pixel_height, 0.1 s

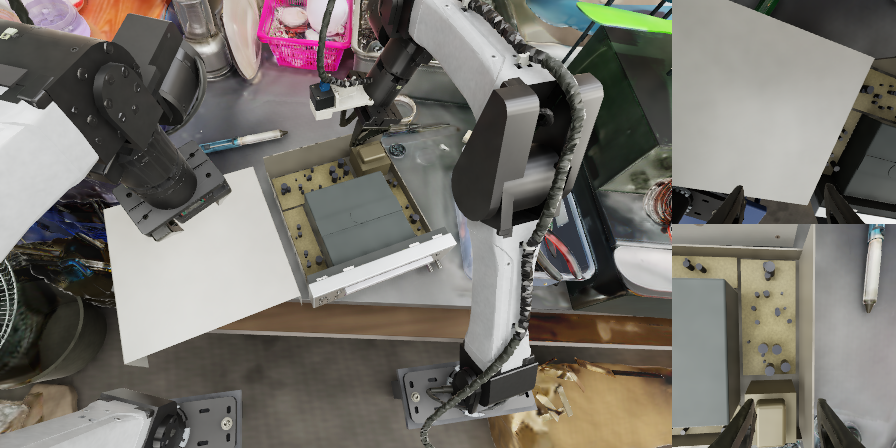R 54 457 413, -38 92 -8, -37 -7 93, 45. L -161 394 207, -2 99 16, 75 -9 65, 57. Camera 585, 5 89 44, 100 -6 0

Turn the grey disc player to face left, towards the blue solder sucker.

R360123118513503490499 L182221192493497509499
